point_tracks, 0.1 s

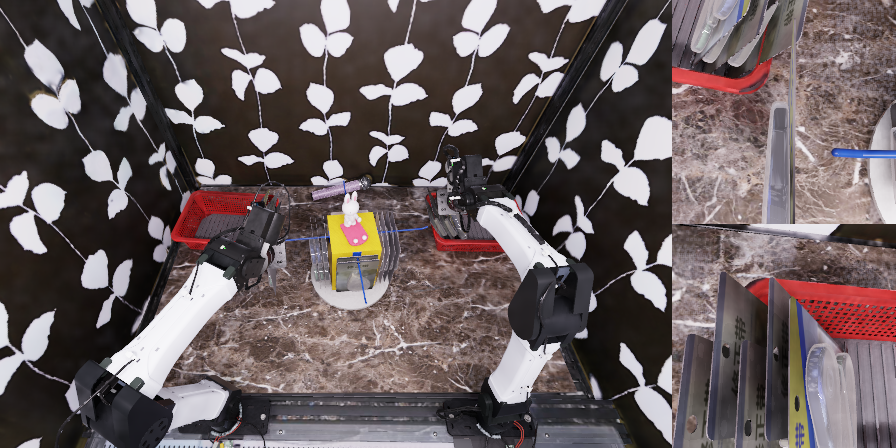R 324 -64 918, 12 -6 99, 99 -9 -13, 19. L -166 64 782, -8 -2 100, 99 -8 7, 3. Camera 874, 1 -63 -78
0: (461.7, 200.8, 0.799)
1: (443.7, 202.0, 0.920)
2: (457.8, 200.6, 0.915)
10: (259.2, 256.5, 0.662)
11: (271.9, 250.2, 0.782)
12: (262.4, 251.1, 0.781)

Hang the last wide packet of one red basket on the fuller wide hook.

0: (462.8, 200.8, 0.810)
1: (445.1, 202.2, 0.931)
2: (459.5, 200.6, 0.925)
10: (263.9, 253.8, 0.675)
11: (274.0, 246.9, 0.795)
12: (265.8, 247.7, 0.793)
